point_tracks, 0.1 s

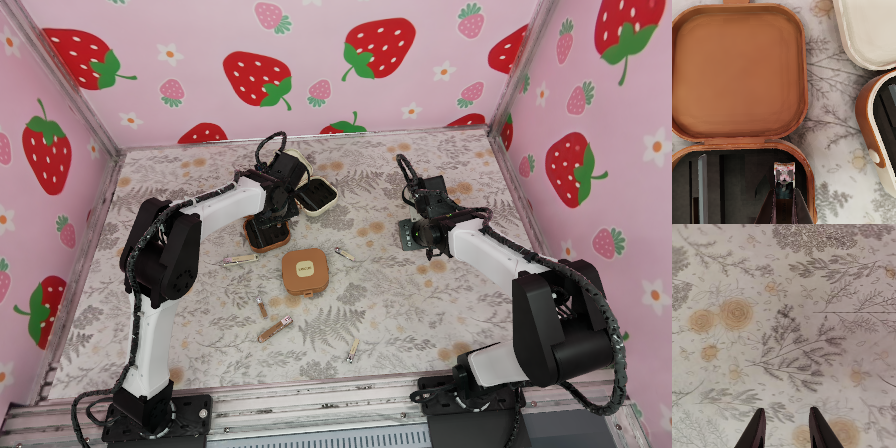R 179 21 894, -7 5 100, 99 -15 8, 29. L -153 -24 990, -13 14 98, 94 -30 17, 11. Camera 849, -2 -56 -83
0: (430.1, 232.0, 0.774)
1: (403.4, 235.0, 0.892)
2: (424.3, 231.7, 0.896)
10: (274.5, 205.6, 0.872)
11: (281.5, 212.6, 0.993)
12: (269.8, 216.3, 0.987)

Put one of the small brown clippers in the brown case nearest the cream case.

0: (430.2, 232.0, 0.774)
1: (403.4, 235.0, 0.892)
2: (424.5, 231.7, 0.896)
10: (274.6, 206.5, 0.876)
11: (279.3, 212.6, 0.996)
12: (269.6, 215.8, 0.991)
